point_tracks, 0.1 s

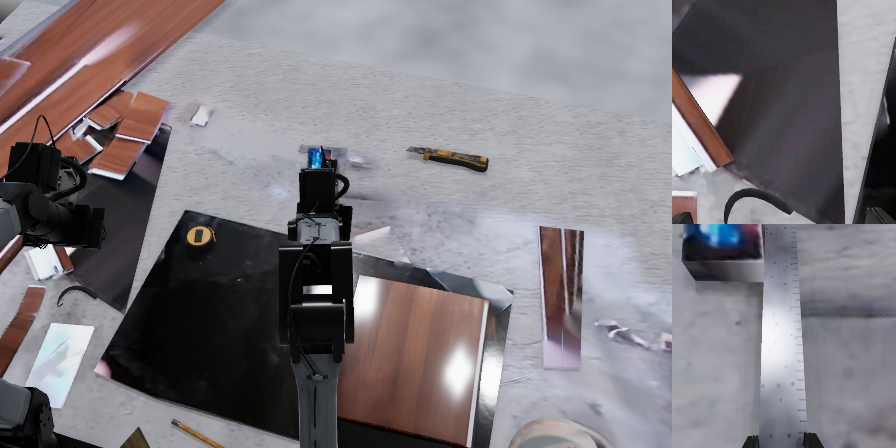R -15 -13 1278, 9 -10 99, 99 9 -8, 22. L -444 16 1124, 1 18 98, 100 4 -1, 82. Camera 1035, 0 -61 -79
0: (321.4, 223.4, 1.159)
1: (317.8, 216.2, 1.280)
2: (339.2, 218.2, 1.277)
10: (47.5, 220.1, 1.006)
11: (107.5, 234.5, 1.123)
12: (48.9, 232.1, 1.124)

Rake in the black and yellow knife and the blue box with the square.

0: (305.6, 230.6, 1.133)
1: (308.3, 222.2, 1.252)
2: (318.7, 223.1, 1.251)
10: (47.7, 220.1, 1.006)
11: (107.8, 234.4, 1.123)
12: (48.8, 232.0, 1.125)
